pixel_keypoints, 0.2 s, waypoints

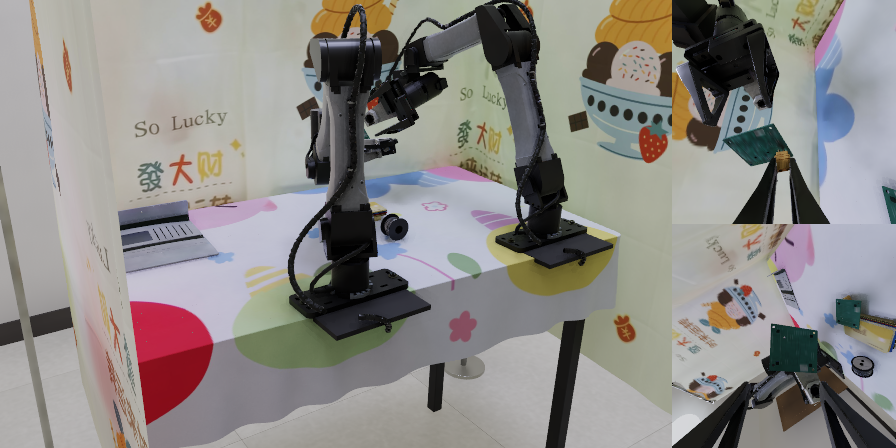R 79 -229 1457, -76 48 -44, 48 87 12, 69. L 33 -161 1435, 30 -25 92, 19 96 20, 15. Camera 523, 0 -93 -37

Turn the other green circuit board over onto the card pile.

R575307499526313498544364498 L499392495520377491519364491
